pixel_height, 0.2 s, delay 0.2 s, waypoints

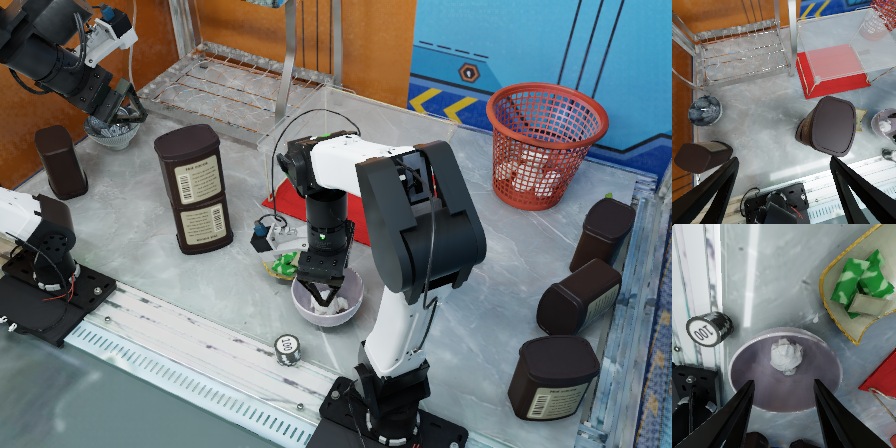R -11 731 648, 1 100 0, 20 -1 98, 61. L -331 524 834, 41 77 49, 75 2 -66, 94. Camera 807, 0 68 73, 100 0 0

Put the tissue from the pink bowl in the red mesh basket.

R327294046501501501501 L124112293505527490501
